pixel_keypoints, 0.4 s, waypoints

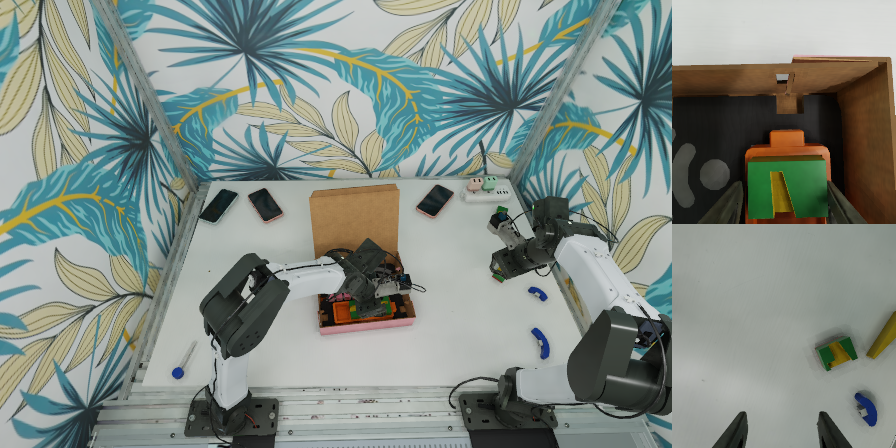R 415 102 828, -9 31 95, 93 -33 19, 45. L 117 211 873, 50 50 70, 10 78 -62, 53. Camera 859, -2 -62 -78

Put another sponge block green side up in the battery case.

R696499598660527588678504588 L524579453547625458543591455
